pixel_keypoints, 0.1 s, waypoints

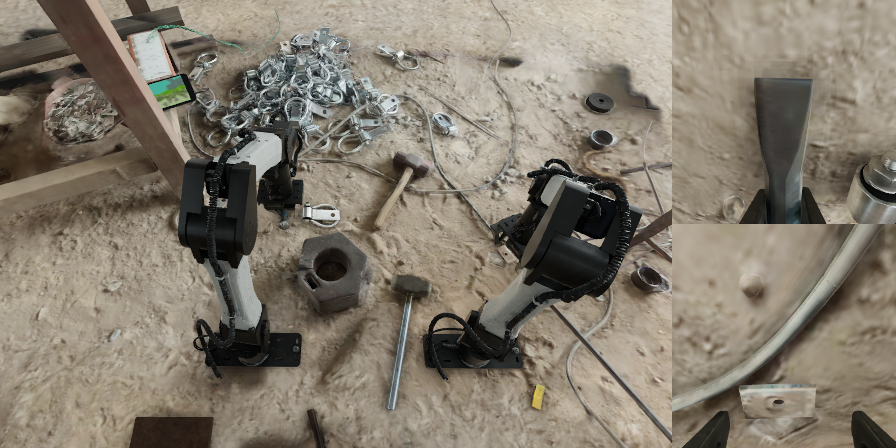R 412 71 885, 1 55 84, 40 76 -51, 75. L -126 -30 919, 1 52 85, 100 1 -1, 20. Camera 816, -1 -52 -86

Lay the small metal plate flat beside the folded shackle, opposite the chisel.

R690507513658524510682568516 L444444518454488516446488515
